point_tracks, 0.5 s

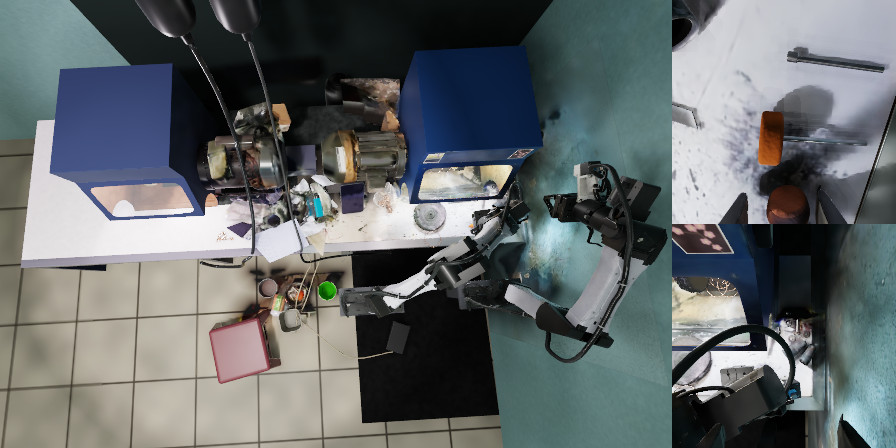R 590 -69 865, -4 -40 92, 100 -6 2, 59. L 515 0 1192, 11 -1 99, 16 99 -1, 35. Camera 1190, 0 -18 -98
0: (593.9, 214.9, 0.755)
1: (544.5, 198.9, 0.864)
2: (573.9, 197.2, 0.866)
10: (489.1, 224.4, 1.073)
11: (478.6, 231.5, 1.192)
12: (476.1, 216.6, 1.192)

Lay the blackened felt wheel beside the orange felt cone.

0: (593.7, 214.9, 0.755)
1: (544.2, 199.0, 0.864)
2: (574.2, 197.2, 0.866)
10: (486.0, 224.7, 1.044)
11: (477.5, 231.2, 1.163)
12: (474.8, 215.7, 1.162)
